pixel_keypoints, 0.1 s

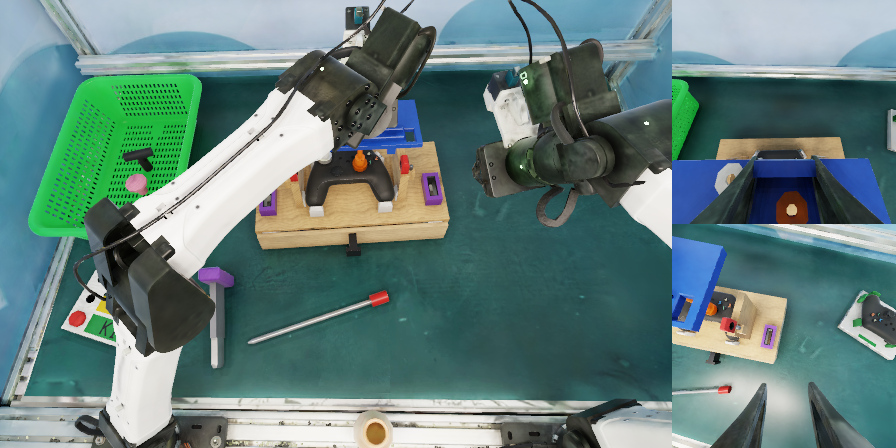R 223 -78 587, -9 -5 99, 97 -24 8, 41. L 29 -189 627, -1 -36 93, 100 -4 0, 52. Camera 708, -5 -47 -88

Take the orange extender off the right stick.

R707405500638424500675411500 L520315474538300476494303478
